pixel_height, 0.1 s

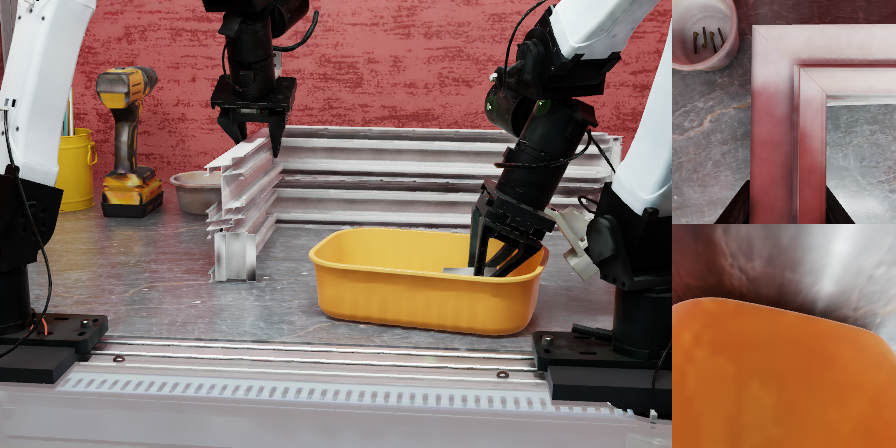R 153 303 1001, -41 91 -1, -1 -1 -100, 31. L -101 220 1316, 4 90 44, 99 3 -14, 37. Camera 351, 0 24 97, 100 0 0

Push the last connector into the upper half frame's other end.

R480273048502499501501 L262146129501498500463
